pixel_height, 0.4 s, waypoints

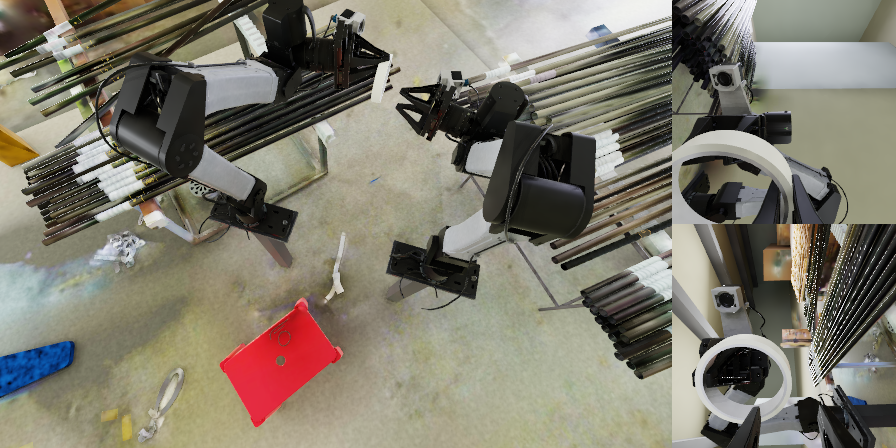R 145 507 459, -89 0 45, -1 100 -2, 42. L 89 427 481, 99 -1 -12, -1 -100 1, 10. Camera 712, 0 94 34, 100 0 0

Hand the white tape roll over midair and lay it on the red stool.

R383096207500500500499 L383060284500500500490
